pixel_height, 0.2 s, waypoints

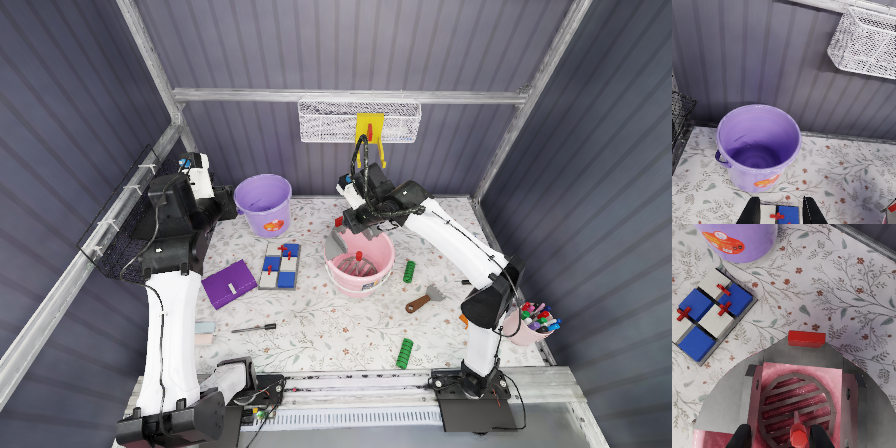R 44 589 509, -39 79 46, 79 4 61, 32. L -258 446 476, 5 31 95, 98 -19 1, 24. Camera 878, 1 76 64, 100 -1 0

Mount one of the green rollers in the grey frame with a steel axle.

R337220308506490512501 L224191433498503504501
